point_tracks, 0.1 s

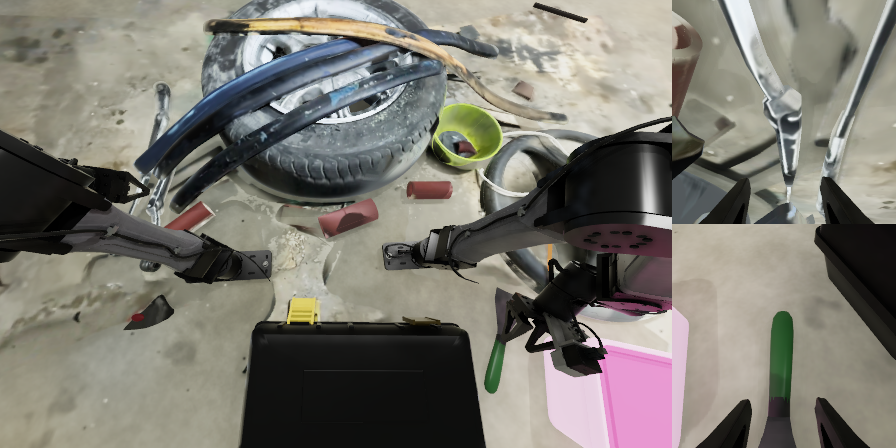R 387 248 461, -32 86 39, -91 -40 12, 49. L -482 -79 516, 9 3 100, -99 -12 9, 54. Camera 568, 4 -30 -95
0: (560.0, 300.1, 0.414)
1: (535.5, 348.8, 0.456)
2: (502.7, 333.9, 0.465)
10: (65.7, 178.7, 0.396)
11: (118.5, 189.1, 0.519)
12: (146.9, 192.5, 0.513)

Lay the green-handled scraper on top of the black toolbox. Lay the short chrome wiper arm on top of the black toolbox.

0: (559.7, 300.2, 0.414)
1: (535.8, 348.9, 0.457)
2: (503.1, 334.2, 0.466)
10: (65.7, 178.7, 0.396)
11: (118.7, 189.1, 0.519)
12: (146.7, 192.5, 0.513)
